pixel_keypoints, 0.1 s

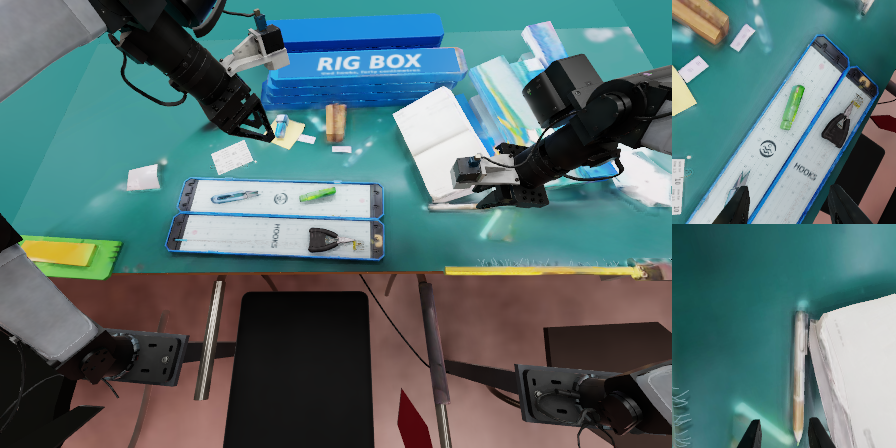R 265 -50 514, -28 33 90, -3 -94 34, 30. L -122 -156 459, 49 34 80, 51 64 -58, 50. Camera 551, -3 -38 -92

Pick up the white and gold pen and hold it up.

R739403502673470507666436498 L344284368425410347418372386
